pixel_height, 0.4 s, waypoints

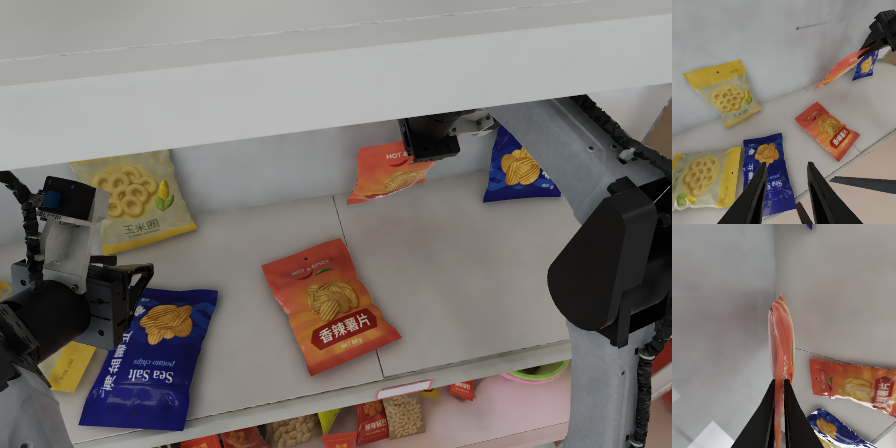R 115 465 544, -11 89 44, 20 45 -87, 9. L -220 404 278, 22 52 82, 97 -1 -25, 41. Camera 682, 0 76 64, 100 0 0

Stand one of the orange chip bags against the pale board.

R401152199501513497497 L126270278500500500499
